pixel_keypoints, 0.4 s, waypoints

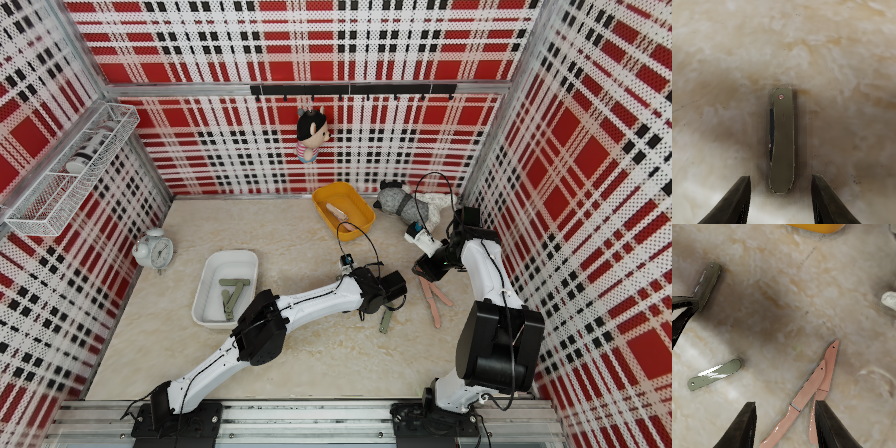R 236 114 871, -35 29 89, 71 -54 45, 42. L 39 203 936, -22 9 97, 94 -24 23, 42. Camera 902, 0 -64 -77

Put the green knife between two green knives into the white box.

R614548500577572498592550502 L519605555520594549498603549
